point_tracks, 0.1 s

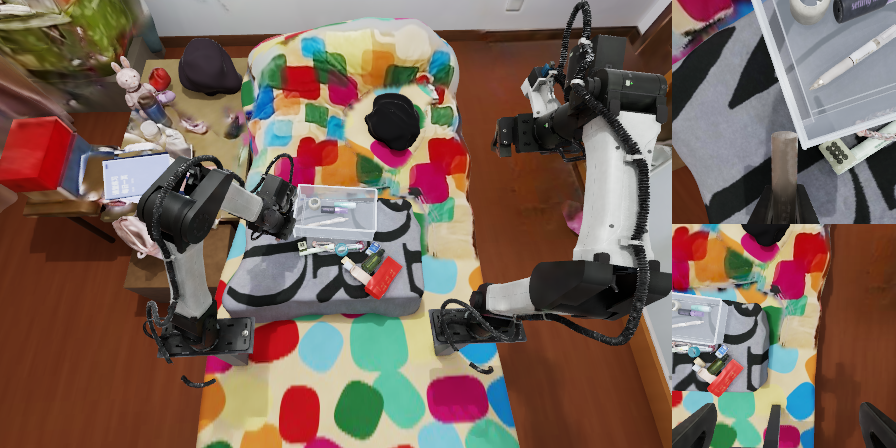R 355 -154 679, -3 2 100, 100 -5 3, 94. L -154 12 1022, 13 18 98, 92 35 -19, 14. Camera 996, 0 -48 -88
0: (561.1, 126.1, 0.559)
1: (490.6, 145.6, 0.678)
2: (548.7, 143.1, 0.681)
10: (270.2, 220.3, 0.905)
11: (288.2, 230.3, 1.019)
12: (277.8, 226.1, 1.026)

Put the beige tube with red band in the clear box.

10: (269.9, 209.5, 0.875)
11: (286.5, 224.4, 0.987)
12: (280.9, 221.0, 0.992)
